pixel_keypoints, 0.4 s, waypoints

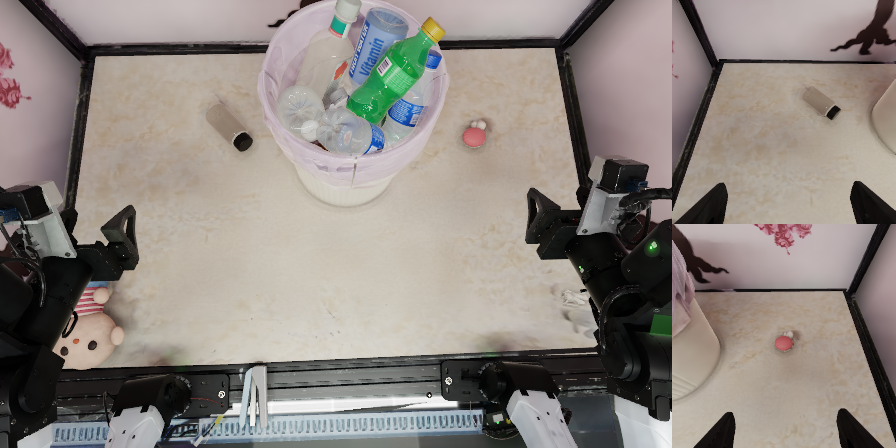R 316 -40 516, -3 -73 68, 100 -3 1, 68. L -329 -11 506, -2 -73 69, 100 -3 0, 79. Camera 759, 1 -22 -98

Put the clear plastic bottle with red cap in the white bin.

R765559500692459500749456500 L220592502300482501225485498
